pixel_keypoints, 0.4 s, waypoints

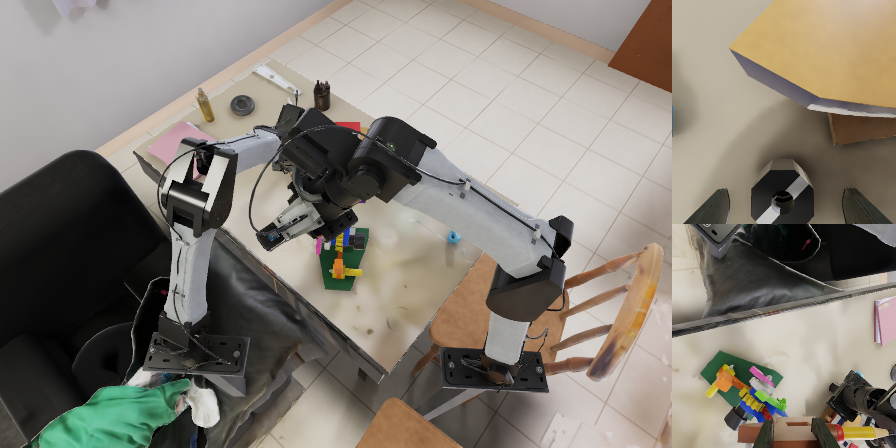R -55 -5 647, -45 31 84, -57 -82 0, 23. L -98 -162 1068, 11 3 99, 98 15 -11, 66. Camera 857, -1 -53 -85

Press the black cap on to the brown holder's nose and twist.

R499455500471503500464489500 L455399512481417510447409511
